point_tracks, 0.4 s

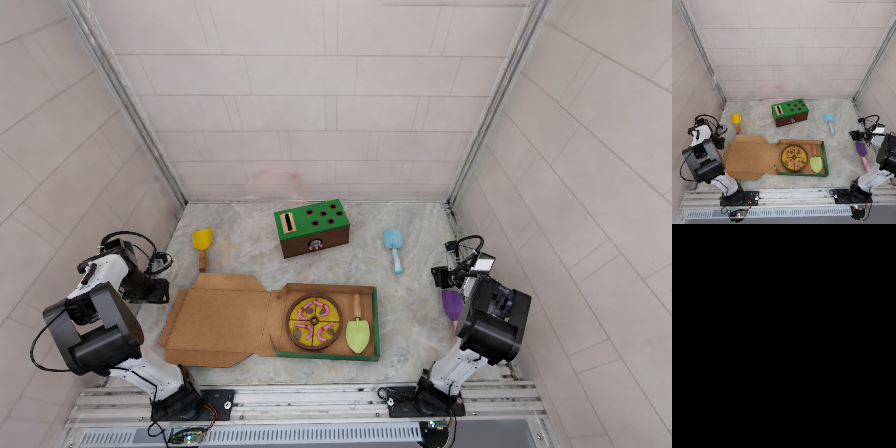R 366 157 982, -14 -12 98, -98 13 -13, 63. L -541 231 869, -3 57 82, -100 -5 0, 41. Camera 893, 1 -64 -77
0: (462.0, 280.4, 0.864)
1: (453.1, 267.7, 0.987)
2: (430.6, 271.3, 0.976)
10: (138.1, 283.9, 0.770)
11: (149.4, 299.0, 0.869)
12: (169.4, 299.9, 0.869)

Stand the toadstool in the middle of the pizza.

0: (459.3, 283.8, 0.873)
1: (451.1, 271.7, 0.996)
2: (428.4, 275.1, 0.986)
10: (136.9, 283.3, 0.767)
11: (149.9, 296.9, 0.869)
12: (170.0, 297.8, 0.868)
